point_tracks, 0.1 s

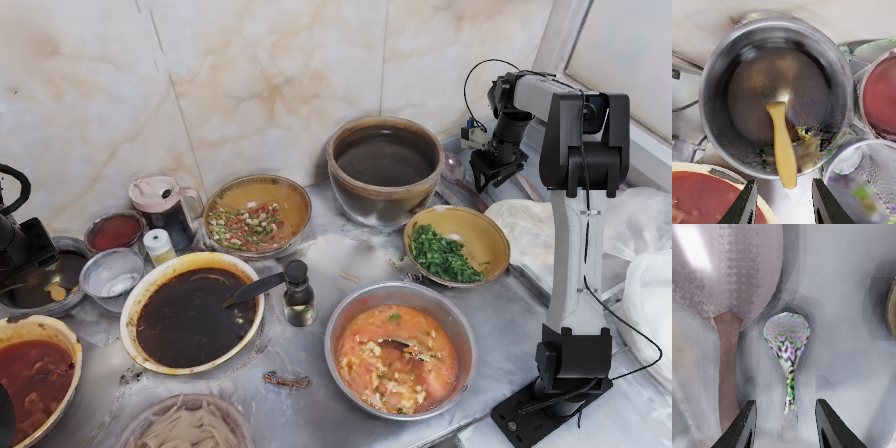R 334 -85 1004, -3 65 76, 90 -32 31, 43. L -475 74 726, -16 41 90, 78 -50 37, 40. Camera 710, 0 -67 -74
0: (505.2, 142.2, 0.913)
1: (476.8, 189.5, 0.994)
2: (499.7, 180.9, 1.014)
10: (-1.6, 242.6, 0.618)
11: (55.4, 260.8, 0.737)
12: (16.8, 281.1, 0.715)

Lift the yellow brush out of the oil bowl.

0: (514.4, 127.0, 0.875)
1: (481.2, 174.1, 0.963)
2: (505.2, 165.2, 0.982)
10: (-1.5, 242.7, 0.619)
11: (55.8, 260.7, 0.738)
12: (16.5, 281.3, 0.715)
